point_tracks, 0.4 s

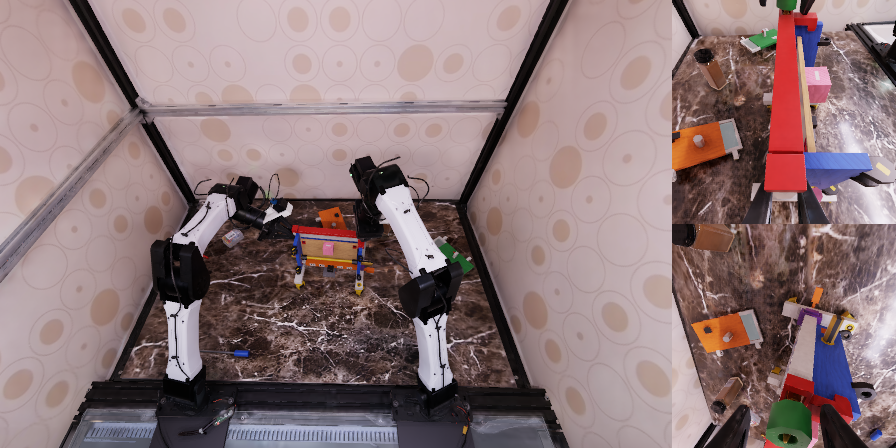R 79 17 826, -9 45 89, 8 89 -44, 49. L -136 27 877, 87 39 31, -11 76 -64, 20. Camera 885, -1 -64 -77
0: (371.7, 209.3, 0.719)
1: (361.8, 219.3, 0.841)
2: (364.9, 241.0, 0.810)
10: (253.9, 217.4, 0.840)
11: (290.1, 238.1, 0.864)
12: (292.9, 227.9, 0.889)

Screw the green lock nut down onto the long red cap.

0: (371.7, 208.1, 0.717)
1: (353.5, 223.3, 0.830)
2: (374.5, 235.8, 0.817)
10: (253.9, 217.4, 0.839)
11: (290.8, 235.5, 0.870)
12: (292.2, 230.4, 0.883)
